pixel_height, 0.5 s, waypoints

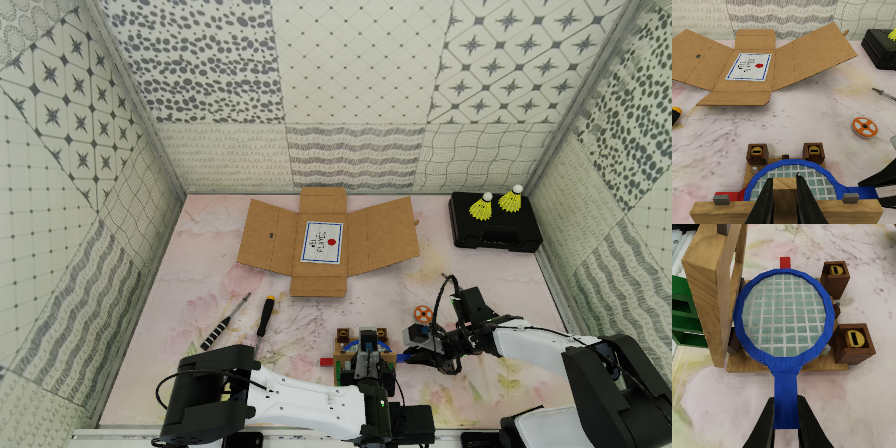R 166 830 290, -79 61 -3, -1 4 100, 16. L 57 739 273, 1 41 91, 100 -2 0, 16. Camera 882, 0 77 64, 100 0 0

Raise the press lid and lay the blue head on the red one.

R408353054506500501484 L363350140502499502497
